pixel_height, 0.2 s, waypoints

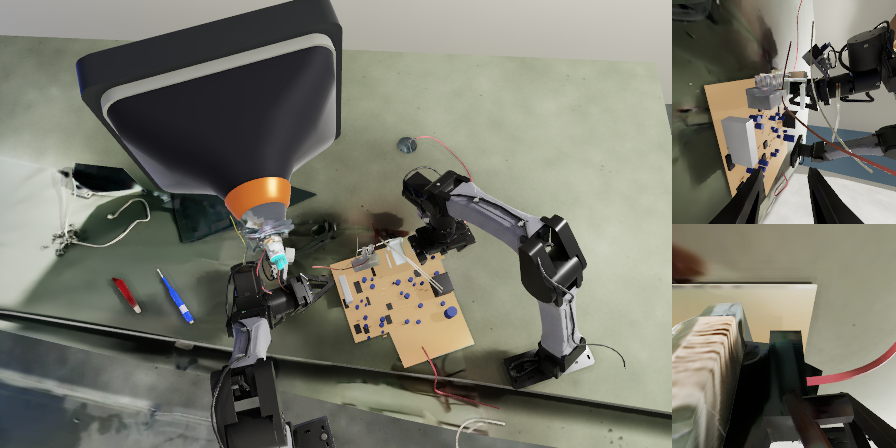R 250 1112 337, 13 96 -24, 94 -4 33, 92. L -25 1056 245, 87 31 38, 31 -95 7, 40. Camera 1156, 0 94 35, 100 0 0

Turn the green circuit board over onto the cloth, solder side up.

R434249044508501507500 L325286099500500500501
